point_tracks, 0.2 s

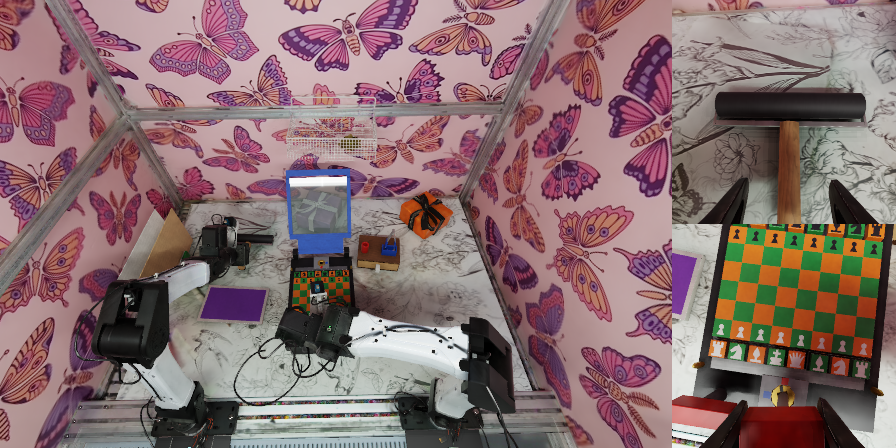R -37 260 740, -10 18 98, 98 -13 12, 47. L -322 85 980, 4 -10 99, 100 3 -3, 57. Camera 888, -1 -63 -78
0: (324.2, 336.4, 0.623)
1: (307.9, 329.7, 0.736)
2: (334.5, 325.2, 0.745)
10: (224.1, 257.6, 0.861)
11: (250.5, 250.1, 0.979)
12: (227.6, 249.3, 0.981)

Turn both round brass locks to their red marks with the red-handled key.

0: (320.4, 337.7, 0.623)
1: (313.5, 327.5, 0.742)
2: (335.8, 329.5, 0.739)
10: (224.0, 257.6, 0.861)
11: (250.4, 250.1, 0.979)
12: (227.6, 249.3, 0.981)
